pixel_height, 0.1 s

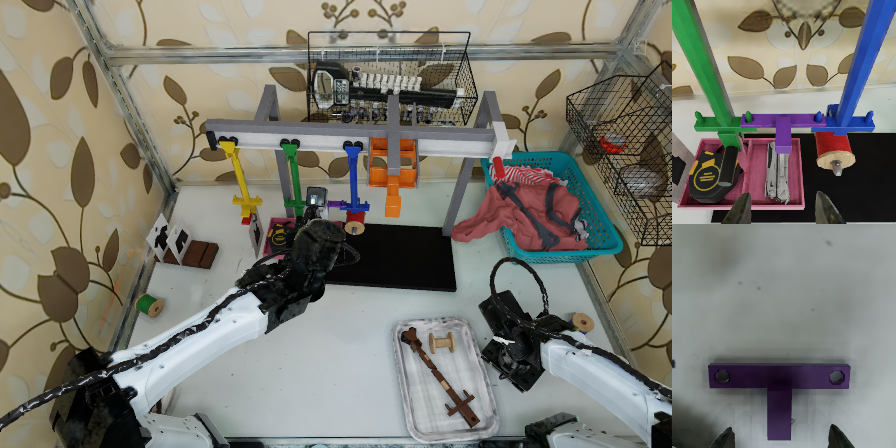R 342 850 288, 20 97 17, 68 -1 -74, 51. L -42 603 476, 7 40 91, 100 1 -8, 36. Camera 881, -2 78 62, 100 2 0

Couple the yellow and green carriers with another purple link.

R505368017501499501499 L321227278500500500499
